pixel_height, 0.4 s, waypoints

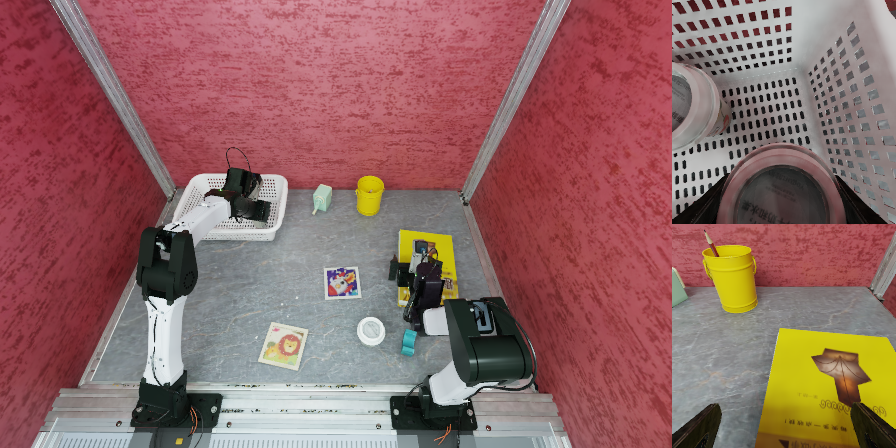R 233 781 502, 4 33 94, 100 -3 -3, 93. L -255 788 692, 12 82 57, 98 0 -21, 70. Camera 866, 1 78 63, 100 -1 0

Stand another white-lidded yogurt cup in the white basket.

R411259085 L258212065506498499496
